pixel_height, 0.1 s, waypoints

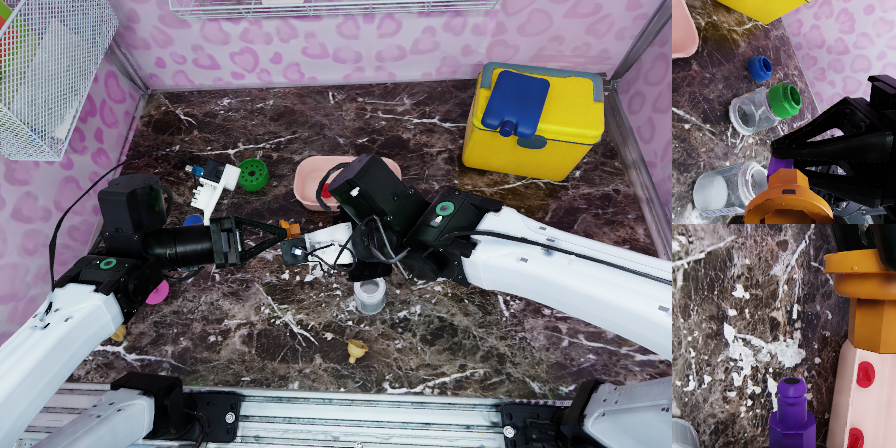R -41 536 246, -51 79 33, -10 -43 90, 16. L -129 501 247, 93 28 24, 36 -83 -42, 36. Camera 699, -7 88 46, 100 8 0

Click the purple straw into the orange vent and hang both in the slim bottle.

R335236183504500506484 L277239201498502499464
